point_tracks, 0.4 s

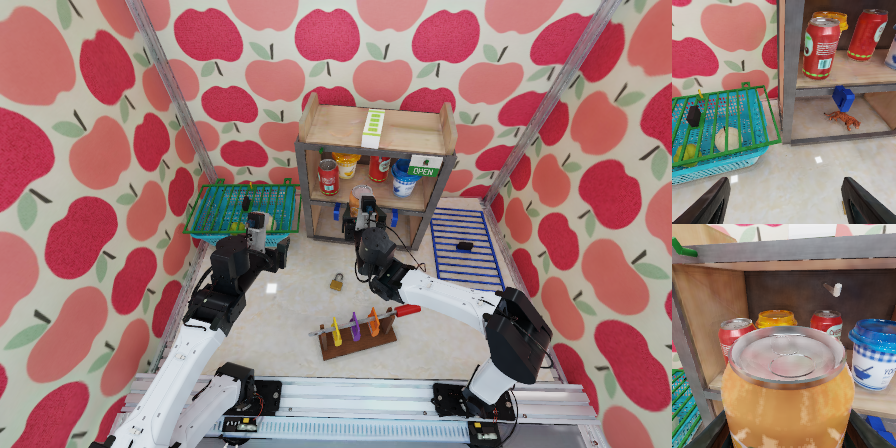R 68 -47 747, -6 -80 60, 100 -5 3, 67. L -165 36 714, 25 -50 83, 96 21 -16, 78. Camera 867, 0 -62 -78
0: (366.5, 244.0, 0.675)
1: (345.1, 207.3, 0.745)
2: (376.9, 205.9, 0.748)
10: (248.6, 267.1, 0.615)
11: (290.1, 242.2, 0.706)
12: (255.1, 233.9, 0.722)

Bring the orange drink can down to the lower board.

0: (364.4, 226.1, 0.713)
1: (351.3, 192.4, 0.783)
2: (367.2, 191.6, 0.784)
10: (248.6, 267.3, 0.615)
11: (290.2, 242.3, 0.706)
12: (254.9, 233.9, 0.722)
